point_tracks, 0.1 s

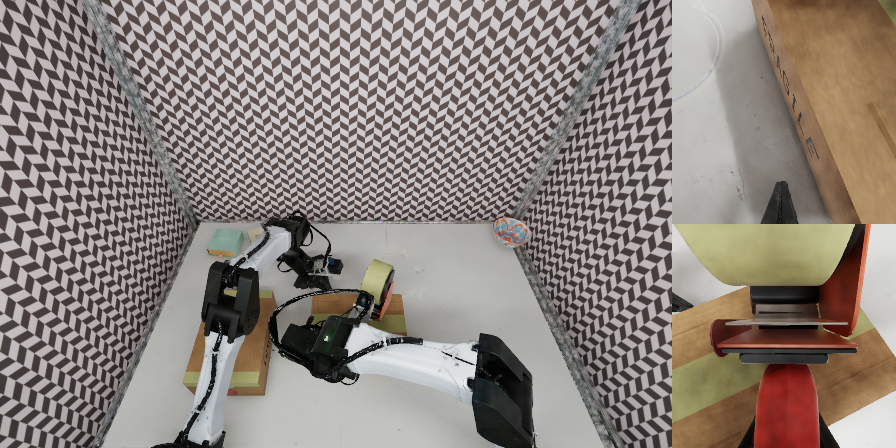R 50 254 741, 30 6 95, 90 32 -30, 27. L -22 185 928, 63 68 37, -36 68 -64, 0. Camera 856, -1 -70 -72
0: (343.8, 352.8, 0.627)
1: (348.8, 331.7, 0.748)
2: (367.8, 340.5, 0.734)
10: (300.0, 262.1, 0.883)
11: (327.0, 292.0, 0.921)
12: (329.6, 286.4, 0.934)

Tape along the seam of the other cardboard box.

0: (347.0, 349.7, 0.626)
1: (360.7, 322.2, 0.740)
2: (368.9, 325.7, 0.733)
10: (299.8, 261.8, 0.881)
11: (326.9, 291.8, 0.919)
12: (329.6, 285.9, 0.933)
